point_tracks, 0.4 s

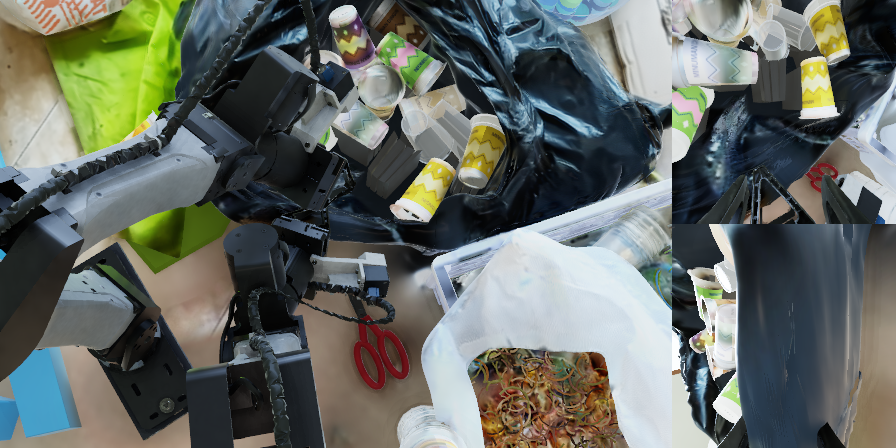R -23 -6 978, 32 -59 74, -13 75 65, 34. L -8 -57 900, 52 11 85, 73 47 -50, 52. Camera 1049, 0 -24 -97
0: (282.4, 281.7, 0.890)
1: (320.1, 203.0, 0.961)
2: (315.3, 235.3, 0.996)
10: (267.8, 156.2, 0.799)
11: (352.6, 188.8, 0.882)
12: (307.3, 161.4, 0.918)

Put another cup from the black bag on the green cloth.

0: (282.5, 281.6, 0.889)
1: (320.0, 203.8, 0.961)
2: (315.4, 234.4, 0.995)
10: (322.8, 150.7, 0.796)
11: (407.7, 172.9, 0.878)
12: (357.4, 149.7, 0.915)
